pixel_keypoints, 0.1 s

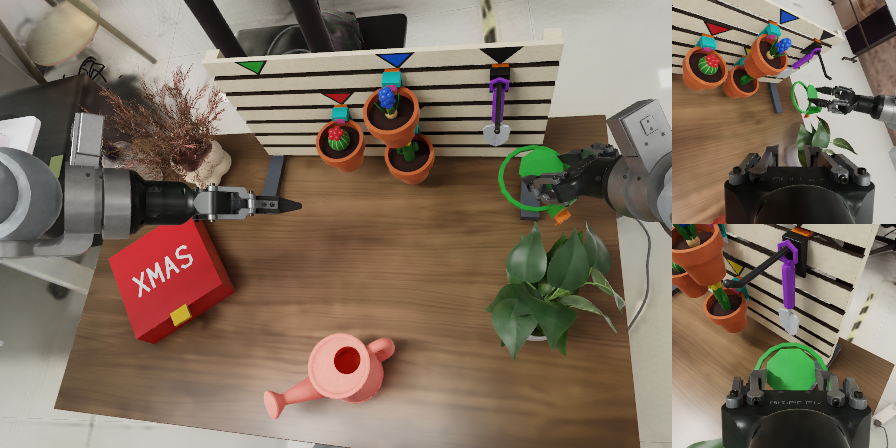R 295 -79 715, -14 -19 97, 86 -51 3, 58. L -59 -23 619, 88 0 47, 47 1 -88, 31. Camera 857, -26 -38 -89

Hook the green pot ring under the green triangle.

R744439491673431487694408488 L355469500460471503446473497
